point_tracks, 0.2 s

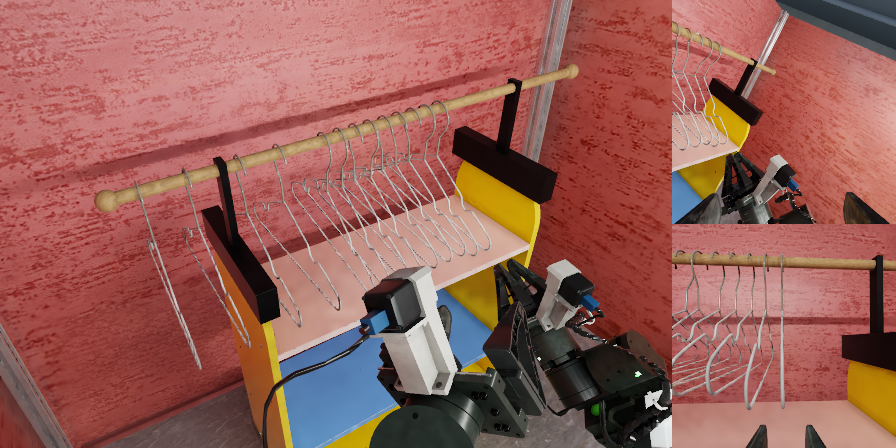R 246 66 717, -39 -83 40, 91 -27 32, 21. L 125 82 435, 46 -65 61, 71 -15 -69, 70. Camera 952, -3 -82 -57
0: (554.0, 347.2, 0.669)
1: (495.4, 274.3, 0.710)
2: (518.2, 265.6, 0.723)
10: (432.1, 444.1, 0.361)
11: (528.6, 316.9, 0.403)
12: (435.3, 319.4, 0.466)

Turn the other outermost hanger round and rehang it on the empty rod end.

0: (546.0, 336.4, 0.676)
1: (488.4, 264.8, 0.716)
2: (511.0, 256.2, 0.729)
10: (432.5, 445.1, 0.360)
11: (529.5, 317.1, 0.402)
12: (435.0, 319.3, 0.465)
